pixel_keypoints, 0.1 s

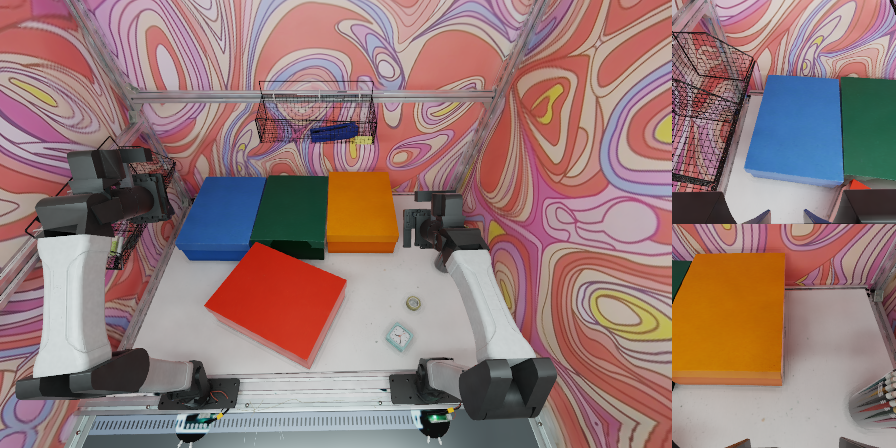R 237 45 779, -2 -15 99, 100 -3 2, 74. L -407 -26 649, -12 -22 97, 99 -9 11, 28. Camera 866, 0 -64 -77

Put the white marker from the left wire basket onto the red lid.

L263494484305477486288480485
